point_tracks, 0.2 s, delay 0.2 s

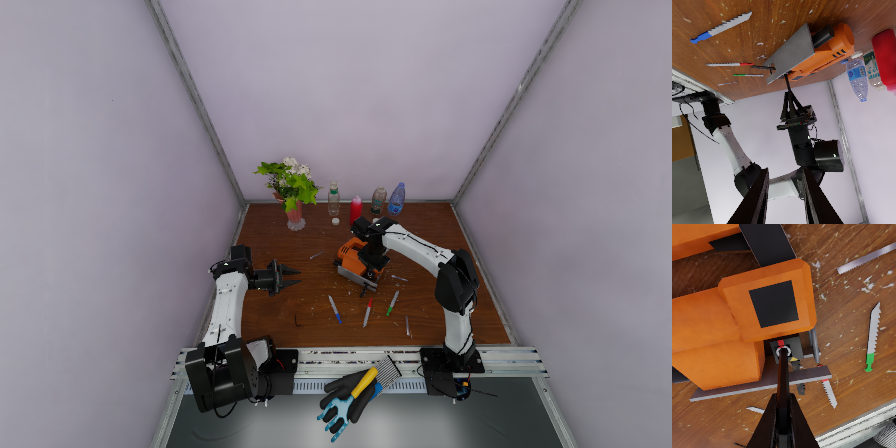R 133 170 866, -1 63 78, 74 53 -42, 9. L -128 175 739, 85 7 53, -19 -89 42, 26. Camera 895, 1 -63 -78
0: (374.9, 251.3, 0.773)
1: (367.5, 265.6, 0.873)
2: (373.5, 270.2, 0.860)
10: (260.0, 279.3, 0.676)
11: (296.5, 270.3, 0.748)
12: (298.1, 284.0, 0.729)

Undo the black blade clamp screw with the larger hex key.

0: (375.7, 251.6, 0.774)
1: (368.5, 268.1, 0.867)
2: (373.7, 268.1, 0.867)
10: (260.0, 279.4, 0.675)
11: (296.5, 270.2, 0.748)
12: (298.1, 284.3, 0.729)
